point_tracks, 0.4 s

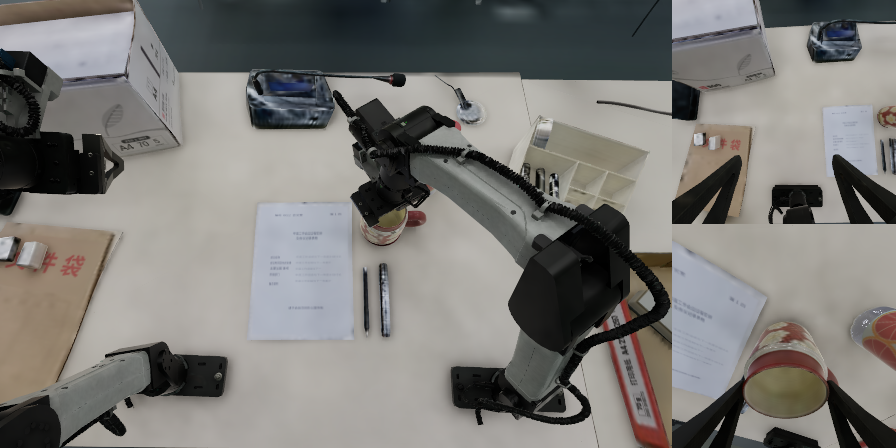R 97 -31 681, 0 33 94, 87 -47 17, 81. L -338 -80 462, 2 -15 99, 100 4 -1, 94. Camera 728, 0 -34 -94
0: (395.7, 180.3, 0.568)
1: (363.5, 220.3, 0.672)
2: (407.2, 196.3, 0.689)
10: (-10.9, 161.0, 0.343)
11: (122.6, 164.9, 0.461)
12: (36.9, 161.3, 0.462)

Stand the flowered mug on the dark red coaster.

0: (395.9, 181.3, 0.569)
1: (360.9, 222.7, 0.672)
2: (410.1, 195.7, 0.691)
10: (-11.0, 161.0, 0.343)
11: (122.6, 164.9, 0.461)
12: (36.9, 161.3, 0.462)
